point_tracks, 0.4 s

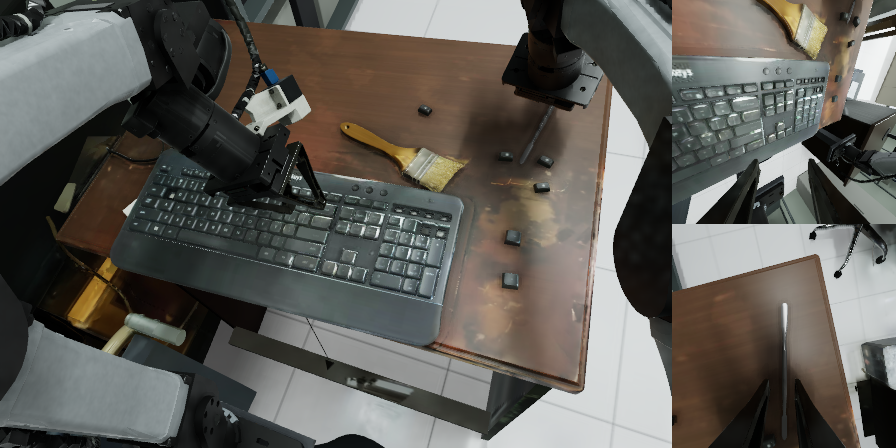R 282 -166 622, 36 15 92, 83 40 -40, 28. L -39 -24 524, 64 47 60, 71 -8 -70, 50. Camera 547, -17 -47 -87
0: (556.3, 53.6, 0.512)
1: (532.6, 92.4, 0.632)
2: (569.2, 103.3, 0.613)
10: (214.4, 140.0, 0.452)
11: (322.5, 199.1, 0.500)
12: (280.9, 206.1, 0.549)

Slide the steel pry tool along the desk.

0: (556.9, 60.5, 0.519)
1: (535.7, 98.9, 0.637)
2: (565.5, 107.7, 0.622)
10: (214.4, 140.1, 0.452)
11: (322.4, 199.2, 0.500)
12: (281.0, 206.1, 0.549)
